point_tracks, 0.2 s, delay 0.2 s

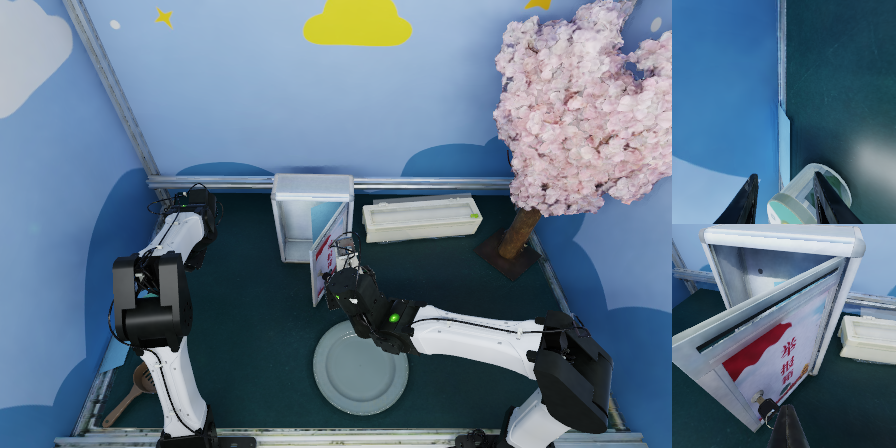R 7 96 816, -28 -43 86, 96 -22 20, 0. L -416 94 930, -69 40 60, 73 44 53, 40. Camera 895, 1 -64 -76
0: (357.1, 301.2, 0.713)
1: (334.9, 269.1, 0.814)
2: (343.6, 266.9, 0.818)
10: (190.6, 243.8, 0.857)
11: (180.3, 266.4, 0.946)
12: (156.9, 257.1, 0.914)

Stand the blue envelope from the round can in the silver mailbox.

0: (357.1, 301.1, 0.713)
1: (334.9, 269.1, 0.814)
2: (343.6, 266.9, 0.818)
10: (183.6, 247.6, 0.865)
11: (165.7, 274.8, 0.934)
12: (142.9, 264.5, 0.898)
